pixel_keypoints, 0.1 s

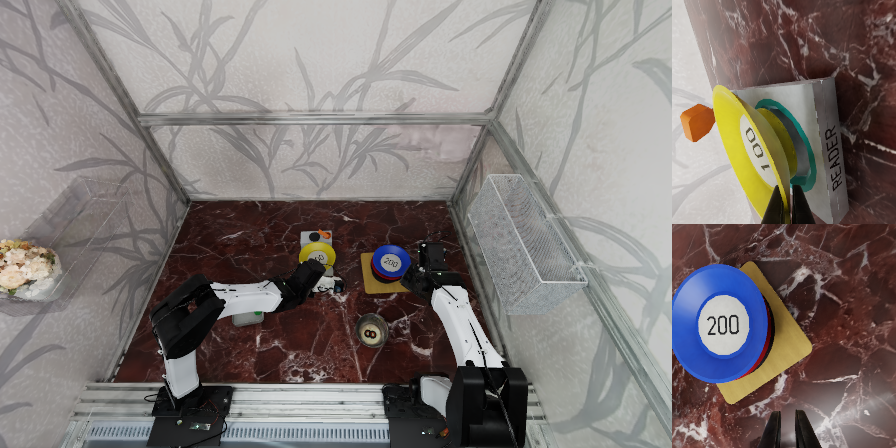R 234 176 861, 2 18 98, 82 56 -12, 12. L -80 159 959, 14 -18 97, -15 97 20, 3. Camera 905, -1 -63 -78

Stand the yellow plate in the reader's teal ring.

R589588500574583499581591501 L466595511475577509476572511
